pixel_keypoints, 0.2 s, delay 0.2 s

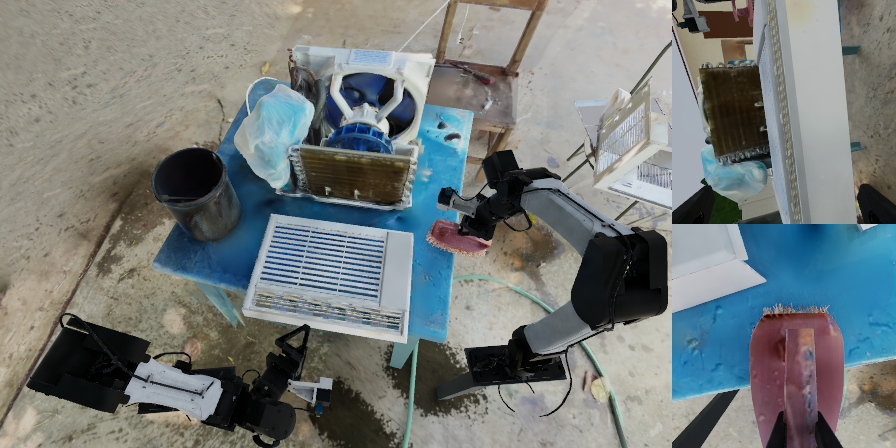R 321 13 895, -24 37 89, 44 -78 45, 17. L -71 256 780, 50 -59 64, -13 68 73, 95. Camera 882, -3 -51 -86

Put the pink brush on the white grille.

R661462439627499450629490442 L434745500466689500469655500
